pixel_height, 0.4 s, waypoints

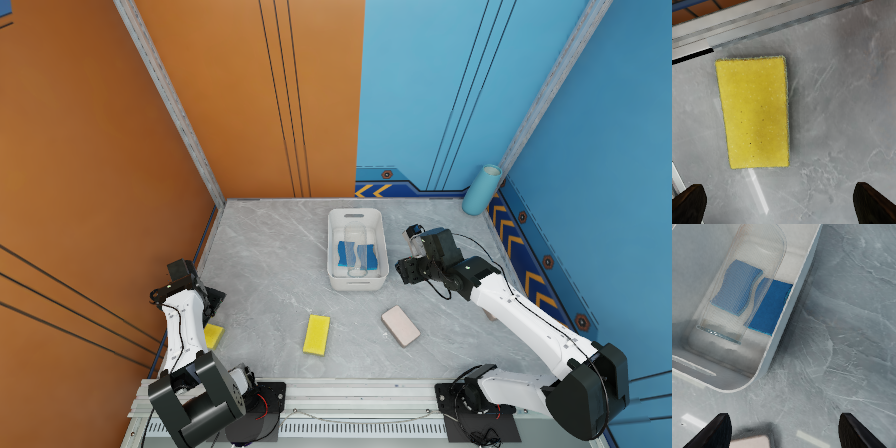R 203 700 423, -28 77 58, 92 5 38, 67. L -384 780 292, -23 97 10, 28 -3 96, 94. Camera 881, -1 77 64, 100 1 0

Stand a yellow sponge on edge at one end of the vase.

R408264181500500500501 L201327086494496495501
